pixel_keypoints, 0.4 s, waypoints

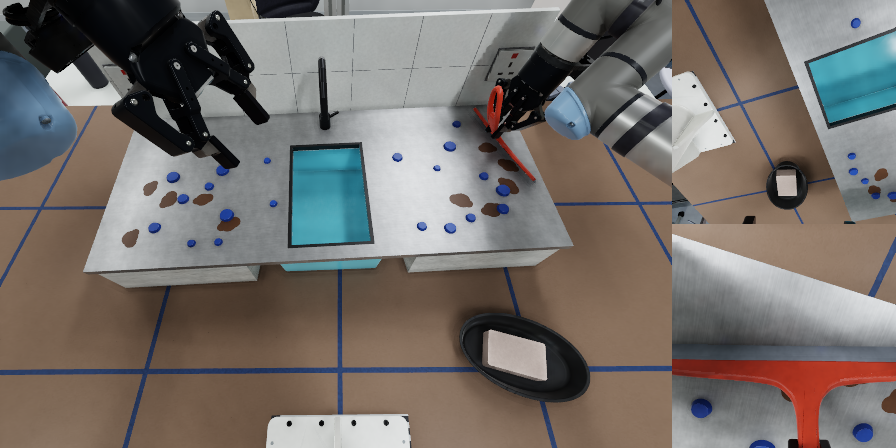R 352 -208 687, -26 56 79, 35 82 -46, 19. L -97 -91 332, 50 57 65, 34 -82 46, 66. Camera 700, -1 -49 -87

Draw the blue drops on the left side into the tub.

R682293492641363486646372499 L283241547406349536365436535
